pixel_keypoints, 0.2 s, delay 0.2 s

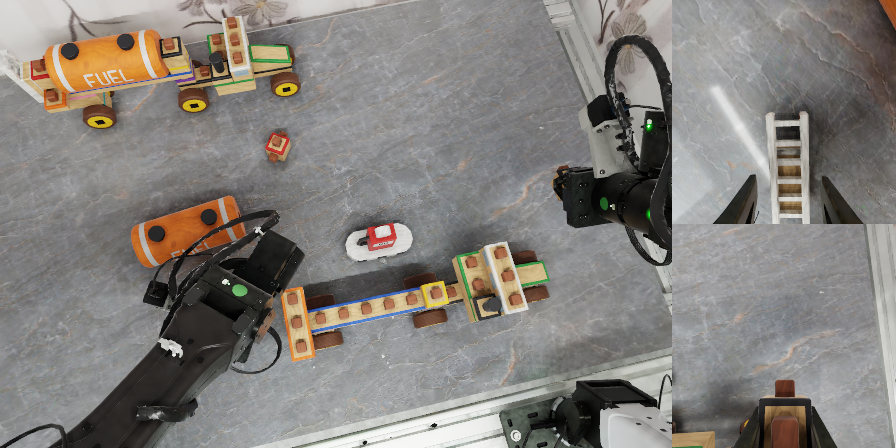R 317 -54 640, -8 -24 97, 99 -15 4, 31. L -155 140 702, -27 20 94, 29 -92 28, 46. Camera 759, 0 -27 -96

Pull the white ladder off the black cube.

R795466500727441501742438499 L402638491404604493388674493
